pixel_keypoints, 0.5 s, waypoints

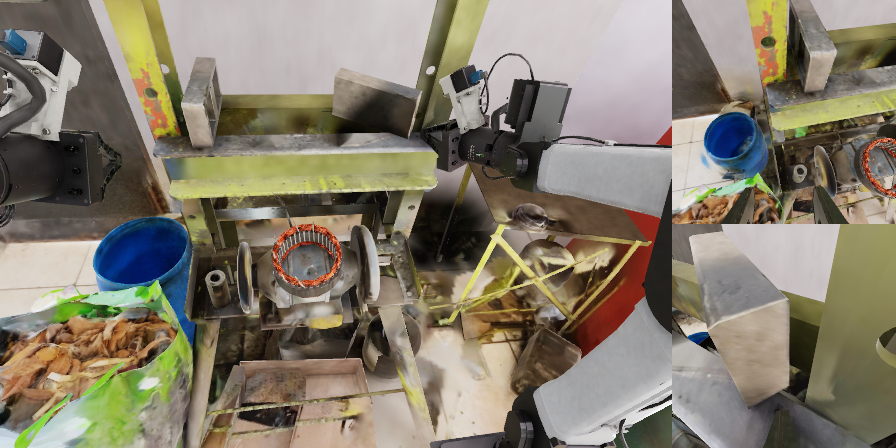R 159 -158 648, -60 -34 72, 79 -42 46, 0. L -270 -73 417, 3 -24 97, 100 10 0, 38. Camera 1374, 7 -66 -75

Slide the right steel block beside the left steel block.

R637378496570363488578357490 L172420512290409508243402510
